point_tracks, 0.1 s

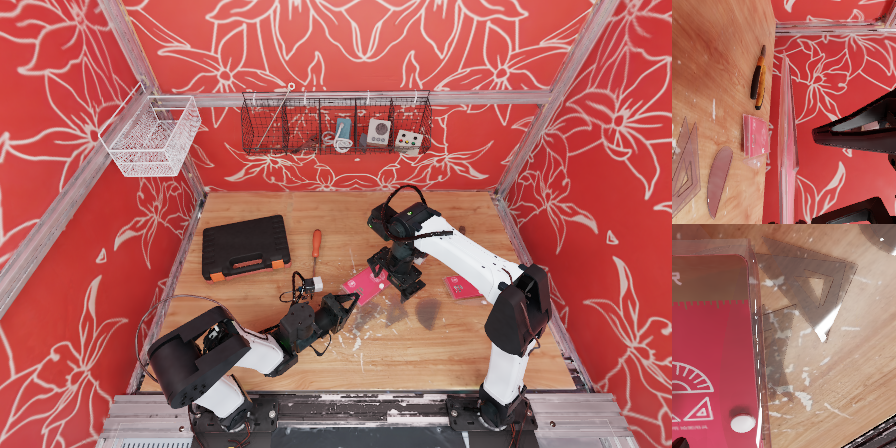R 141 160 810, -8 71 70, 63 58 -51, 93. L 47 192 814, 76 -40 50, 12 -68 -72, 8. Camera 875, -1 -64 -77
0: (401.3, 256.5, 0.725)
1: (375.5, 271.5, 0.839)
2: (407.1, 301.5, 0.781)
10: (317.5, 324.5, 0.754)
11: (355.2, 295.5, 0.804)
12: (353.4, 301.1, 0.824)

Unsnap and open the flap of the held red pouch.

0: (401.1, 256.8, 0.726)
1: (375.3, 271.9, 0.840)
2: (407.2, 301.9, 0.782)
10: (317.5, 324.5, 0.754)
11: (354.9, 296.4, 0.807)
12: (353.7, 300.3, 0.821)
